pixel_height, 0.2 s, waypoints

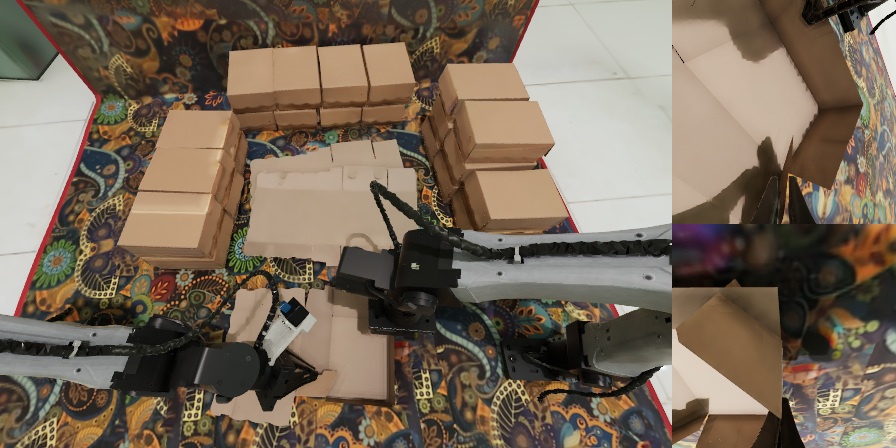R 97 558 78, -1 98 -18, 100 0 -7, 2. L -47 559 6, 77 64 -5, 50 -66 -56, 9. Camera 617, -1 89 45, 100 1 0

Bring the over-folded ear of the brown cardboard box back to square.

R393328059500500500499 L309373058500500500491
